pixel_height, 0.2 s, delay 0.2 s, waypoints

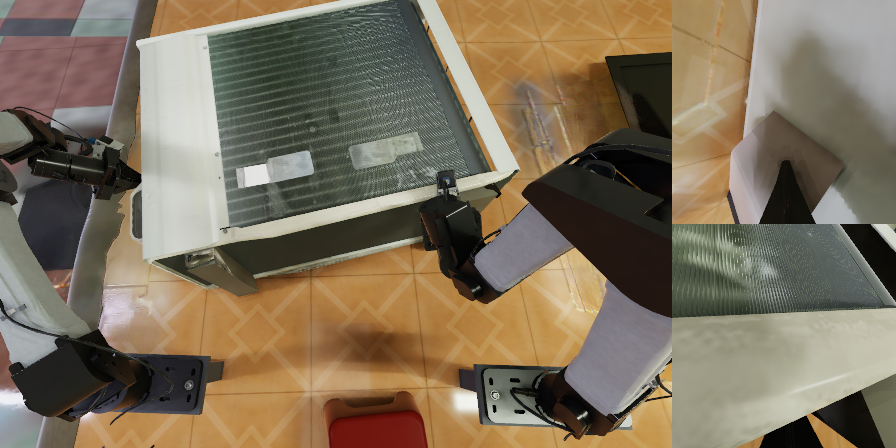R 216 624 260, 19 66 72, 96 -29 2, 0. L -451 676 366, 66 73 16, 62 -66 43, 0. Camera 887, -1 93 36, 100 1 0

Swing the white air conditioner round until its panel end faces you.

R447213263499499499500 L157168211512500485500
